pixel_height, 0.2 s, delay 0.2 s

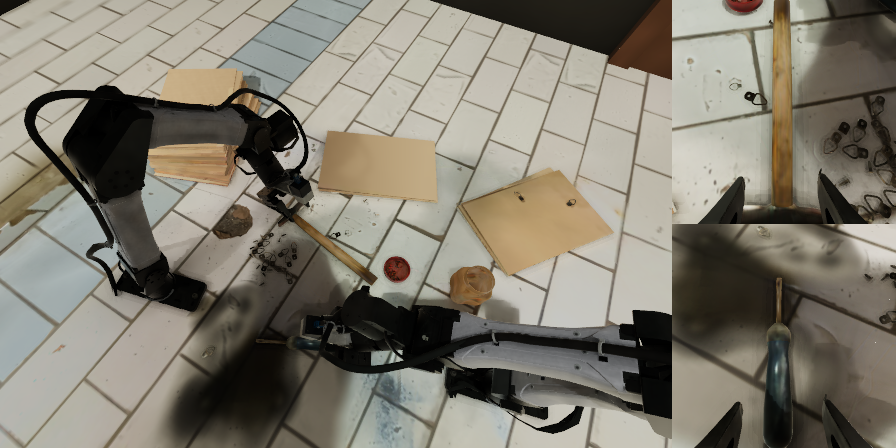R -7 653 87, -66 75 4, 6 0 100, 55. L -82 654 381, 49 75 -44, -65 -2 -76, 50. Camera 721, 1 88 47, 100 -2 0

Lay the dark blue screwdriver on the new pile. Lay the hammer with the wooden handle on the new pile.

R319343034500499500501 L303223022501499500501
